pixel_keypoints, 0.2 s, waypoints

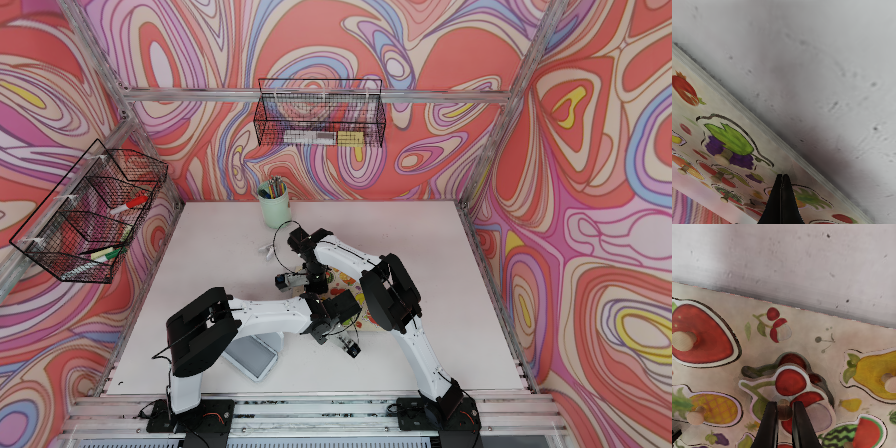R -73 211 951, -12 67 73, -17 -74 65, 12. L -18 288 898, 9 30 95, -73 67 -14, 0. Camera 895, 0 -65 -76

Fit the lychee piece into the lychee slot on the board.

R479568499477604503475596495 L489645500
